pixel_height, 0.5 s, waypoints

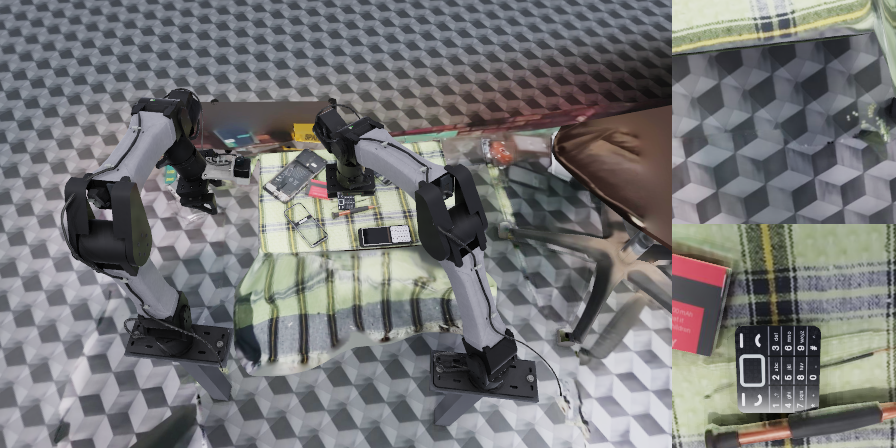R 30 939 650, 0 98 21, 100 -1 6, 57. L -258 872 595, 26 97 -2, -2 -2 -100, 70. Camera 1015, 0 86 52, 100 0 0

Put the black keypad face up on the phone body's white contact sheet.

R347194073499500500499 L201196157501484498501
